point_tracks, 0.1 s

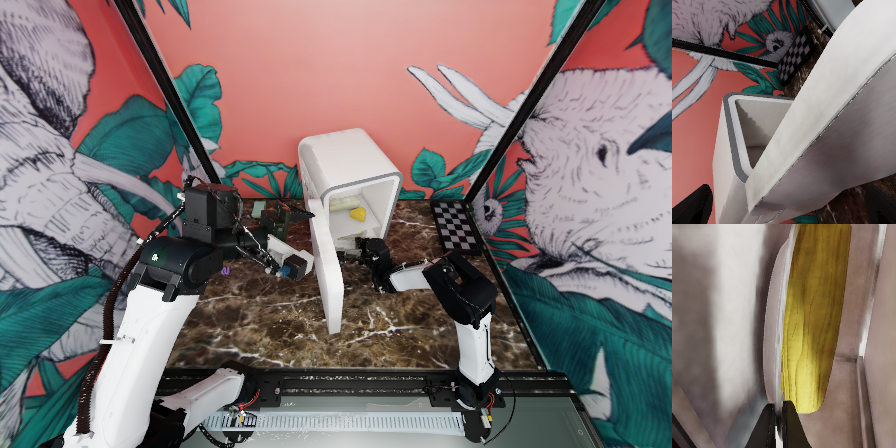R 85 62 894, -30 -47 83, -4 -86 -51, 4. L -66 26 491, 78 -5 63, -23 90 36, 96. Camera 790, 1 -64 -77
0: (371.1, 258.5, 0.795)
1: (357.8, 242.5, 0.900)
2: (357.9, 237.4, 0.888)
10: (247.6, 242.1, 0.416)
11: (300.2, 259.4, 0.512)
12: (310.2, 211.0, 0.470)

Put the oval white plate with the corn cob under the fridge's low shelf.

0: (372.1, 259.4, 0.804)
1: (358.9, 244.0, 0.910)
2: (358.8, 239.7, 0.901)
10: (247.6, 239.9, 0.414)
11: (300.9, 255.9, 0.511)
12: (310.3, 207.6, 0.465)
